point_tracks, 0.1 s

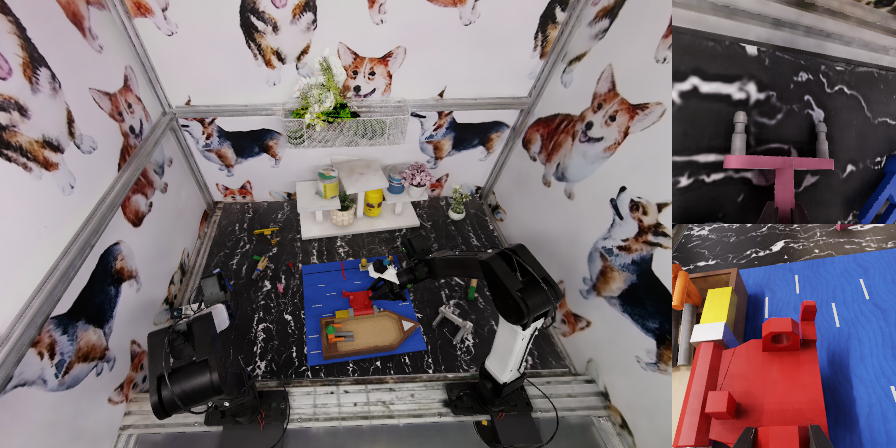R 111 210 874, -84 46 29, -10 -65 76, 24. L -375 266 888, -47 24 85, -5 -97 24, 8. Camera 863, -2 -66 -75
0: (408.8, 277.2, 0.840)
1: (374.1, 299.4, 0.858)
2: (371.4, 287.5, 0.891)
10: (219.1, 310.9, 0.786)
11: (214.4, 305.5, 0.891)
12: (213.9, 315.1, 0.885)

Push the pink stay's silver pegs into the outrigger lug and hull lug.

0: (408.8, 277.2, 0.840)
1: (373.4, 296.1, 0.867)
2: (372.1, 290.6, 0.882)
10: (219.2, 310.5, 0.785)
11: (214.1, 306.6, 0.889)
12: (213.7, 313.4, 0.884)
